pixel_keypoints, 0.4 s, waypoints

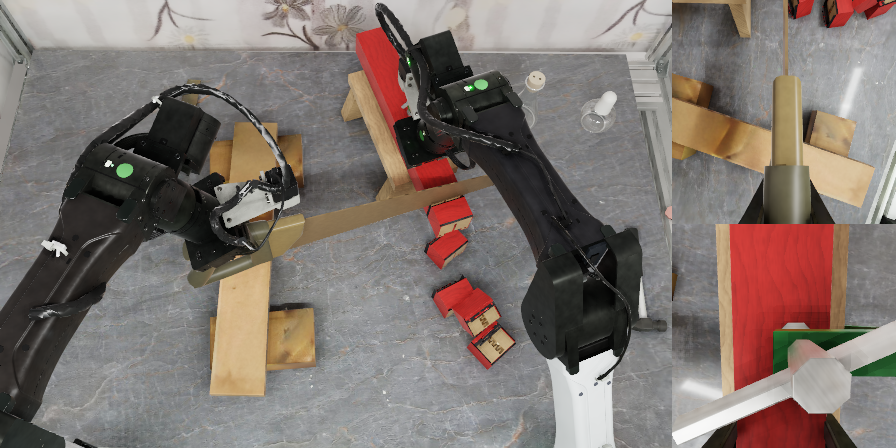R 128 -116 953, -10 7 99, 95 -30 12, 50. L -113 19 807, 42 26 87, 32 85 -41, 24. Camera 958, -1 -40 -92

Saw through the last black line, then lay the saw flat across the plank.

R604361515575393516592385511 L463454560508500560503481547
